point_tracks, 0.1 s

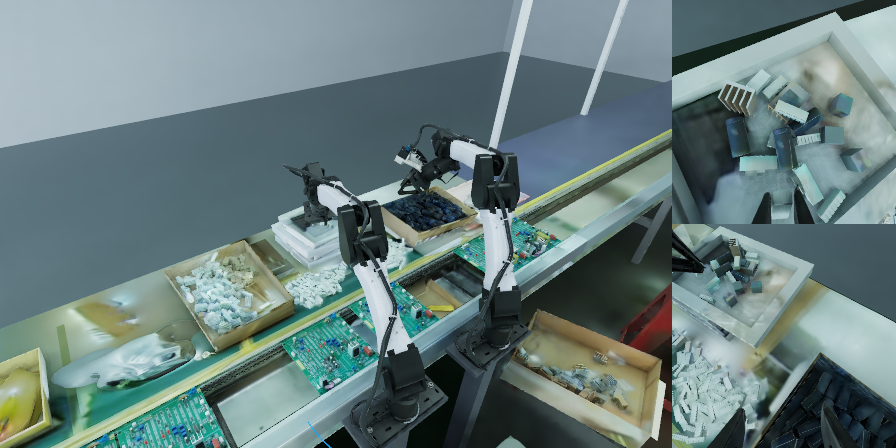R 221 -119 1303, -71 41 57, 32 -53 78, 49. L -45 -19 1279, 2 29 96, 98 -19 4, 14. Camera 824, 0 -83 -56
0: (433.9, 170.1, 1.234)
1: (400.9, 192.9, 1.276)
2: (404.9, 183.3, 1.330)
10: (320.0, 205.7, 1.164)
11: (327.1, 217.1, 1.280)
12: (316.9, 219.1, 1.278)

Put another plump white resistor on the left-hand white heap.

0: (433.9, 170.2, 1.234)
1: (400.8, 192.9, 1.276)
2: (404.9, 183.2, 1.330)
10: (320.8, 190.4, 1.111)
11: (326.9, 201.3, 1.228)
12: (318.1, 202.9, 1.227)
